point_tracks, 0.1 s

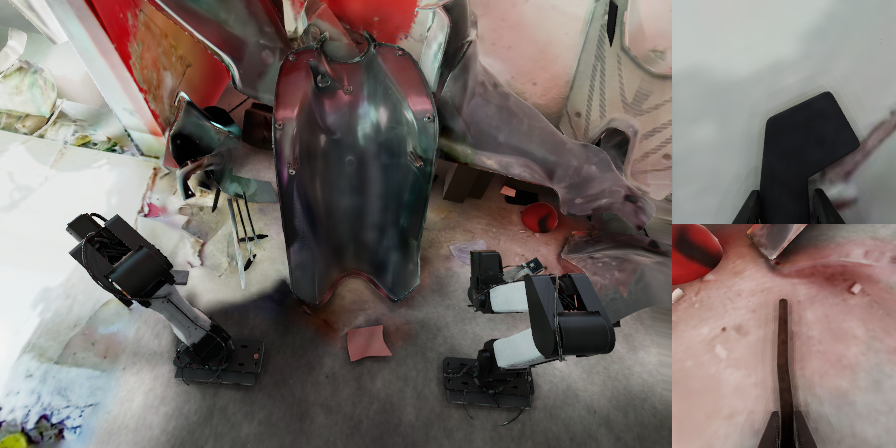R 463 156 1049, 72 -2 69, 43 80 -42, 11. L -569 94 1062, -38 17 91, 66 -64 39, 36. Camera 990, 2 -51 -86
0: (494.0, 290.7, 0.966)
1: (511.2, 279.1, 1.055)
2: (518.6, 289.4, 1.042)
10: (113.7, 255.5, 0.953)
11: (128.1, 252.8, 1.073)
12: (109.6, 267.2, 1.051)

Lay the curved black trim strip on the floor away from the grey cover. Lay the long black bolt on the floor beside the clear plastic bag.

0: (493.9, 290.7, 0.966)
1: (512.3, 280.9, 1.053)
2: (517.1, 287.5, 1.045)
10: (113.6, 255.5, 0.953)
11: (125.9, 254.4, 1.070)
12: (111.8, 265.4, 1.054)
